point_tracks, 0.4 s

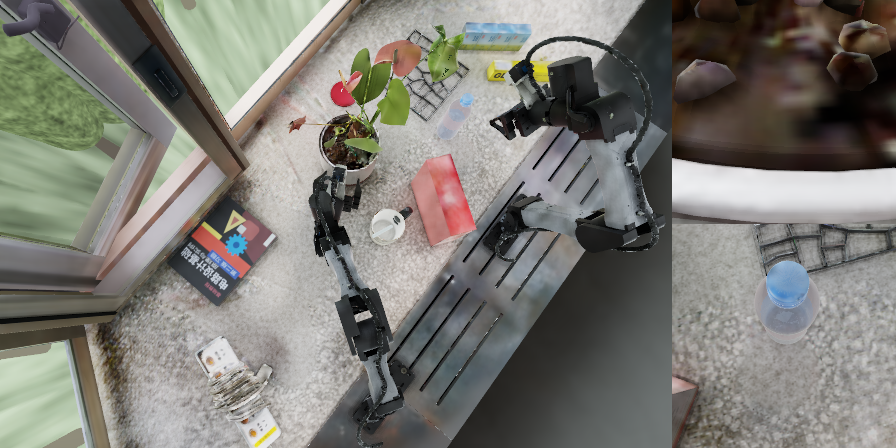R 407 -262 922, -31 -26 91, 81 -57 11, 92. L 16 -130 1133, 24 -78 58, 97 25 -7, 93. Camera 1168, 0 -19 -98
0: (551.1, 112.3, 0.812)
1: (491.3, 125.2, 0.916)
2: (527.8, 99.2, 0.928)
10: (331.3, 210.5, 1.064)
11: (360.6, 183.6, 1.130)
12: (322.7, 174.2, 1.137)

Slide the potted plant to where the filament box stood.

0: (551.0, 112.3, 0.812)
1: (491.1, 125.3, 0.915)
2: (528.0, 99.0, 0.928)
10: (334.1, 201.5, 1.075)
11: (362.3, 175.2, 1.142)
12: (324.7, 166.1, 1.148)
